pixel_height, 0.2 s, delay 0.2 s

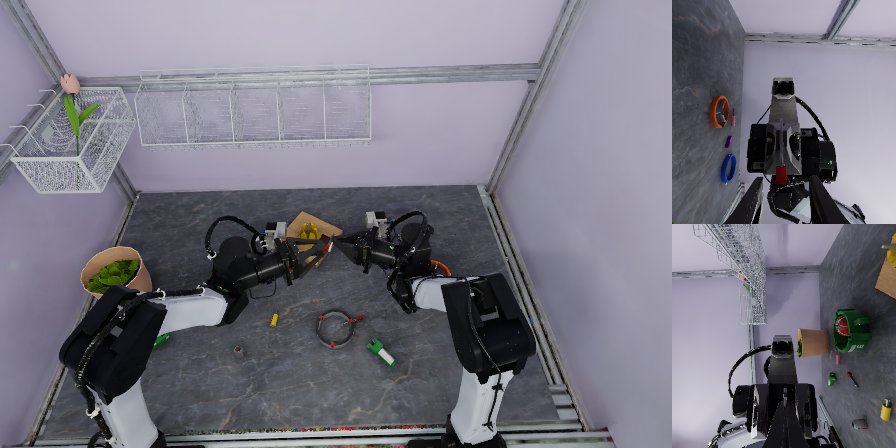R -3 698 517, -94 1 35, 0 100 -5, 1. L -43 693 489, 91 3 42, 1 -100 5, 34. Camera 888, 0 78 63, 100 1 0

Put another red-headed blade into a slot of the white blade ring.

R336241189500500500499 L323251190500501501501
